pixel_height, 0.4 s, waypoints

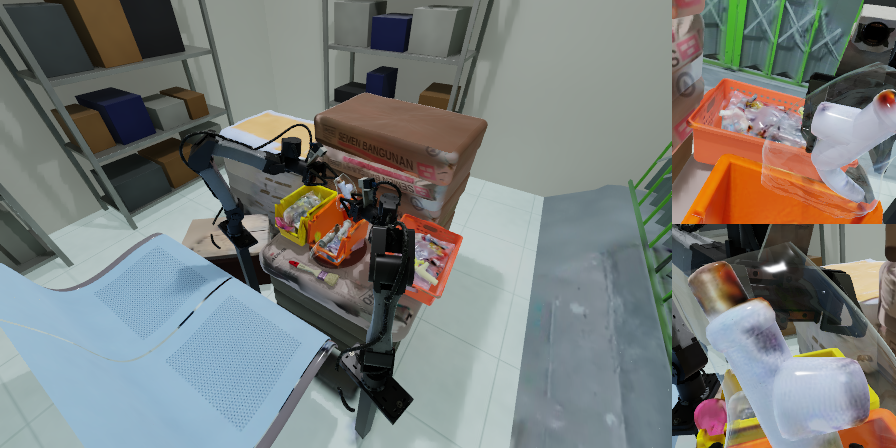R 41 585 809, -69 -5 72, 71 13 69, 51. L -21 567 902, 87 10 -49, -46 -23 -86, 83. Camera 841, 0 66 75, 100 0 0

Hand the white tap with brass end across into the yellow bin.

R349191280512505500460 L328173305507532465501
